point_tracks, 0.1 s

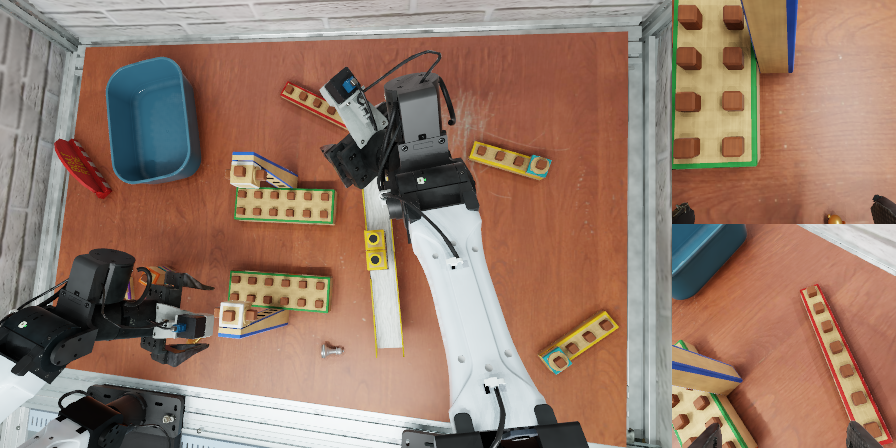R 10 -133 573, -54 -37 76, 72 -67 19, 68. L -232 162 653, 65 14 75, -7 99 -12, 93. Camera 696, -17 -10 -98
0: (393.6, 155.4, 0.482)
1: (321.5, 155.9, 0.565)
2: (362.8, 119.8, 0.581)
10: (130.6, 320.7, 0.563)
11: (199.8, 350.2, 0.646)
12: (207.0, 284.2, 0.660)

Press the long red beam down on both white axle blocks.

0: (390.4, 137.2, 0.510)
1: (325.1, 148.8, 0.599)
2: (359.1, 108.0, 0.610)
10: (128.9, 322.0, 0.559)
11: (199.4, 349.7, 0.644)
12: (205.8, 283.3, 0.655)
